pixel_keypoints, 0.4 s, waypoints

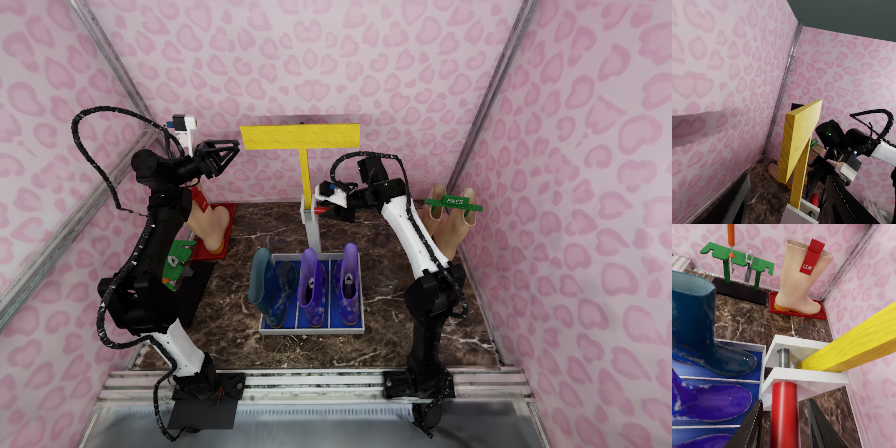R -36 -42 765, -85 19 49, 1 -92 38, 36. L -260 -196 662, 89 -44 8, 33 52 -79, 55. Camera 889, -2 -63 -78

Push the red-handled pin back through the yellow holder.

R523465507488490508488470504 L355416501399393506399381497
